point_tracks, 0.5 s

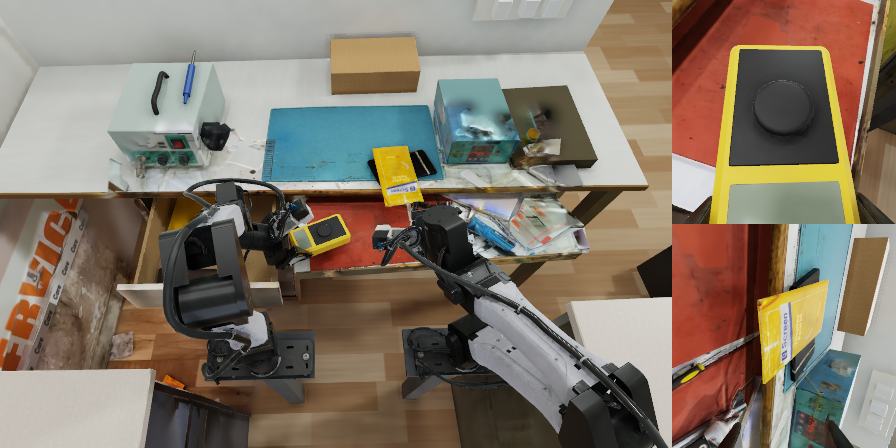R 175 -19 852, -13 -50 86, -10 -85 -51, 43. L -79 41 913, 72 12 69, 37 76 -53, 71. Camera 871, -2 -48 -87
0: (437.8, 245.9, 0.749)
1: (418.3, 227.6, 0.868)
2: (418.4, 202.1, 0.836)
10: (256.0, 236.6, 0.831)
11: (307.8, 258.2, 0.889)
12: (294.6, 226.6, 0.937)

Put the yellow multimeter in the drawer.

0: (437.9, 246.0, 0.749)
1: (418.4, 227.6, 0.868)
2: (418.4, 202.3, 0.836)
10: (253.6, 230.4, 0.821)
11: (305.9, 247.6, 0.883)
12: (295.3, 220.3, 0.919)
